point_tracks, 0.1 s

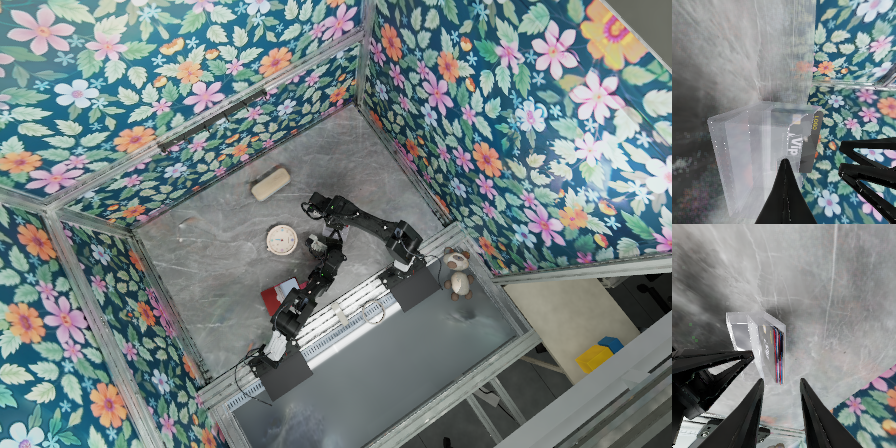R 11 -27 1316, 6 5 100, 27 -96 3, 40. L 1 30 1368, 13 -82 55, 5 -55 -83, 0. Camera 1388, 0 -21 -98
0: (336.9, 214.8, 1.196)
1: (336.7, 224.4, 1.315)
2: (340.7, 210.0, 1.317)
10: (332.5, 256.9, 1.301)
11: (336.4, 230.1, 1.360)
12: (336.2, 232.7, 1.376)

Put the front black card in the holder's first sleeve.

0: (337.2, 214.3, 1.190)
1: (336.5, 222.8, 1.310)
2: (340.9, 208.3, 1.310)
10: (332.3, 257.3, 1.303)
11: (336.2, 230.7, 1.363)
12: (335.9, 233.3, 1.380)
